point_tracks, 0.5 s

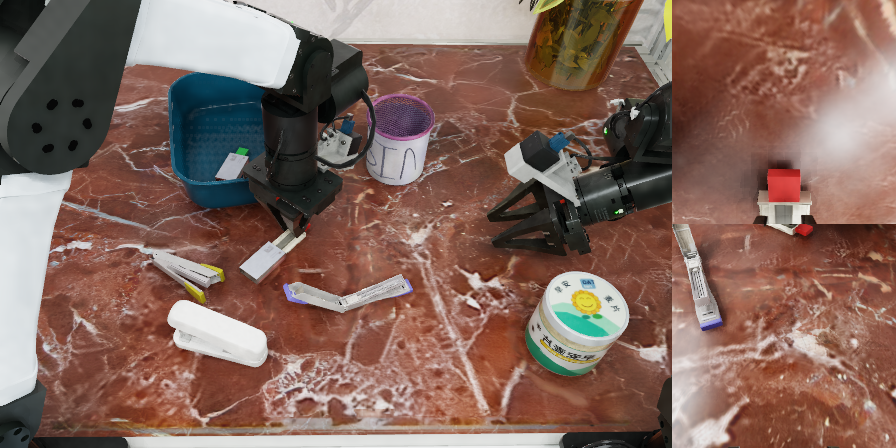R 199 3 687, -86 30 41, 4 -76 65, 38. L -53 1 715, -3 66 75, 78 49 -39, 15. Camera 571, 2 -65 -76
0: (605.3, 194.5, 0.638)
1: (504.2, 245.6, 0.669)
2: (497.3, 209.2, 0.706)
10: (291.5, 153.2, 0.625)
11: (304.7, 231.5, 0.708)
12: (284.0, 218.0, 0.722)

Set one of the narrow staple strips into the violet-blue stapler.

0: (605.4, 194.6, 0.638)
1: (504.3, 245.6, 0.669)
2: (497.3, 209.2, 0.706)
10: (289.7, 160.2, 0.628)
11: (302.2, 237.7, 0.711)
12: (282.1, 224.4, 0.725)
